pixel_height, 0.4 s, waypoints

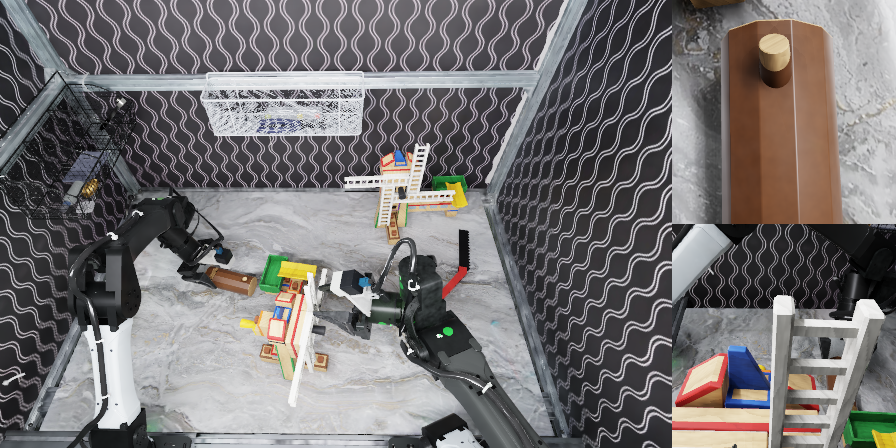R -30 625 311, -96 19 20, 19 -10 98, 46. L -322 865 510, 47 87 -16, -30 -1 -95, 66. Camera 914, -1 79 62, 100 1 0

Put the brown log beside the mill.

R323302289500500500501 L226281023502498501500
